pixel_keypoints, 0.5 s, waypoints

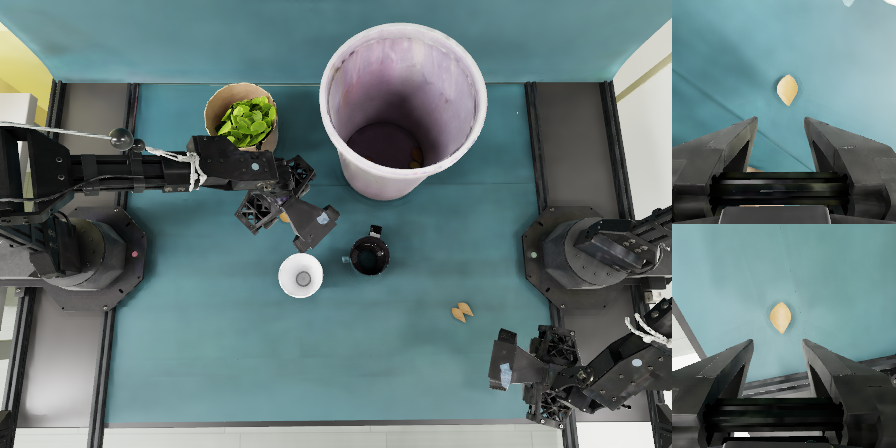R 343 259 756, -2 22 97, 24 -94 22, 39. L -104 -36 815, 0 21 98, -71 69 -15, 39. Camera 848, 1 -22 -98

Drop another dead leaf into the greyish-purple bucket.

R711722567677735558682684557 L441467565437506556460474556
